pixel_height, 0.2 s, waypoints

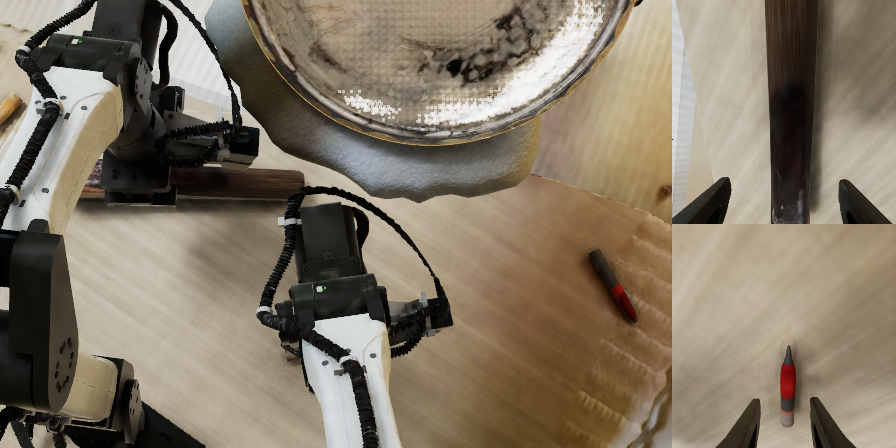R -7 1026 141, -5 100 5, 21 6 -98, 36. L -180 996 321, 9 100 0, -4 0 -100, 73. Camera 1058, 0 97 25, 100 0 0

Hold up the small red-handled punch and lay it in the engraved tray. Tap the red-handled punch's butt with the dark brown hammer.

R327345021497501501499 L172171050498499506499
